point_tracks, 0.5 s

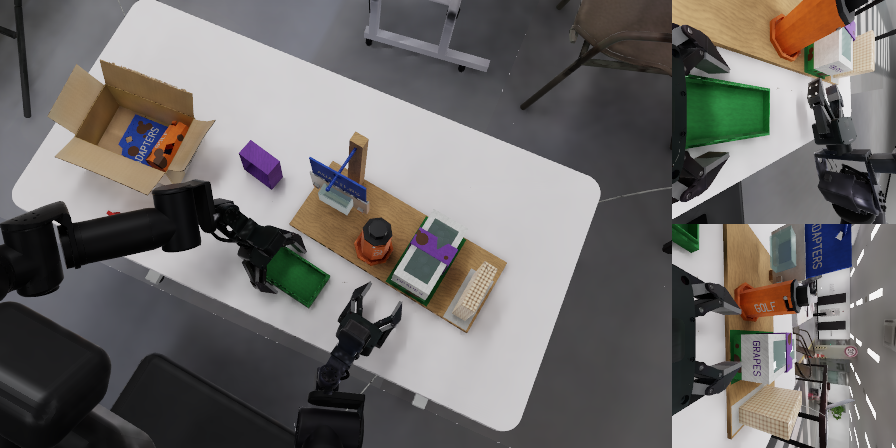R 96 147 1305, 53 -69 49, 84 53 -16, 65. L -95 105 1359, 60 60 53, -55 79 -26, 97. Camera 1340, 0 -31 -95
0: (352.6, 343.2, 1.247)
1: (365.5, 285.2, 1.312)
2: (401.2, 308.1, 1.298)
10: (252.8, 240.3, 1.296)
11: (275.0, 296.4, 1.343)
12: (306.8, 251.4, 1.374)

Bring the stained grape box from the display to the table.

0: (362.6, 353.8, 1.247)
1: (374.3, 295.4, 1.314)
2: (410.6, 318.1, 1.299)
10: (252.6, 239.8, 1.296)
11: (274.3, 295.9, 1.344)
12: (306.5, 250.9, 1.375)
